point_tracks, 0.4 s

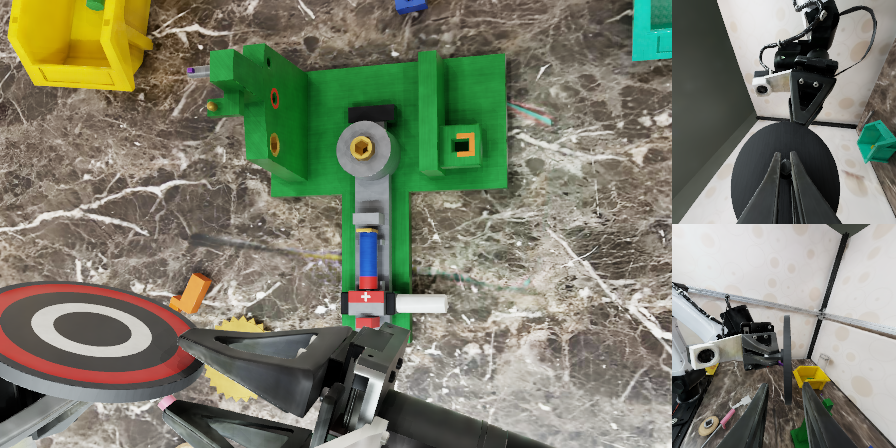R -66 78 372, -93 -29 20, 25 -94 -21, 35. L -130 78 390, 82 -15 -55, 55 -6 83, 11. Camera 692, -32 -7 -95
0: (438.4, 473.2, 0.347)
1: (188.3, 434.8, 0.378)
2: (212.8, 331.6, 0.366)
10: (-48.3, 386.0, 0.456)
11: (104.0, 370.6, 0.403)
12: (53.6, 384.2, 0.377)

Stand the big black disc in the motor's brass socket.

0: (413.6, 465.4, 0.348)
1: (165.6, 425.2, 0.378)
2: (190.1, 321.2, 0.365)
10: (-48.4, 386.0, 0.456)
11: (95.3, 373.1, 0.398)
12: (62.6, 382.1, 0.381)
